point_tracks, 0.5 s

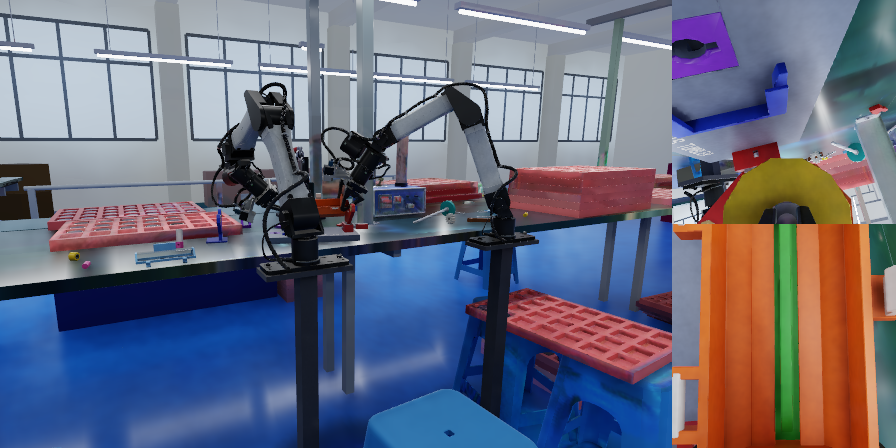R 19 -66 1354, -53 80 29, -15 -42 89, 68. L -167 -50 1324, 68 61 41, -18 -41 90, 9. Camera 288, 0 -98 -18
0: (362.3, 172.2, 1.319)
1: (344.3, 208.8, 1.315)
2: (339.9, 198.4, 1.393)
10: (253.9, 183.5, 1.275)
11: (282.6, 206.5, 1.337)
12: (283.2, 210.0, 1.311)

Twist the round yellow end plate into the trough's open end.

0: (362.0, 172.1, 1.318)
1: (342.7, 206.0, 1.331)
2: (340.3, 200.4, 1.374)
10: (259.9, 181.0, 1.273)
11: (289.5, 203.6, 1.331)
12: (290.0, 206.0, 1.313)
